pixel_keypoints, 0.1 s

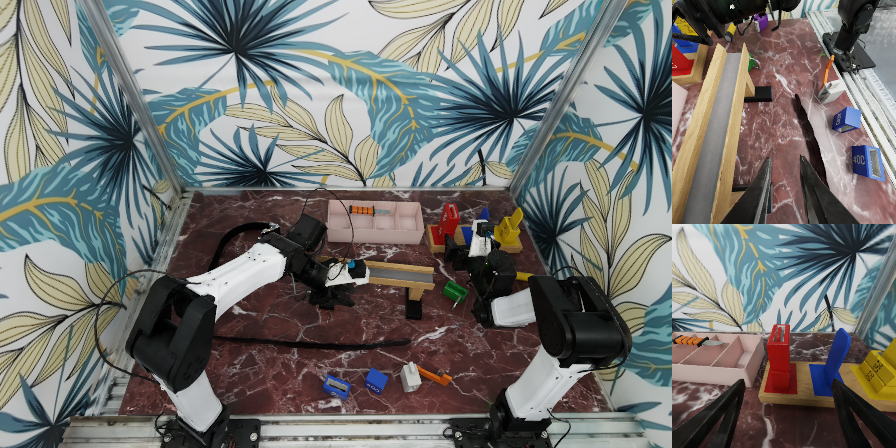R 342 36 929, -6 -66 74, 100 -4 5, 86. L 32 168 801, 72 53 45, -16 76 -63, 29. Camera 865, 1 -63 -77

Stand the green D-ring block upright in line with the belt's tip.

R651592478610546479644537488 L475573503512625500515593506
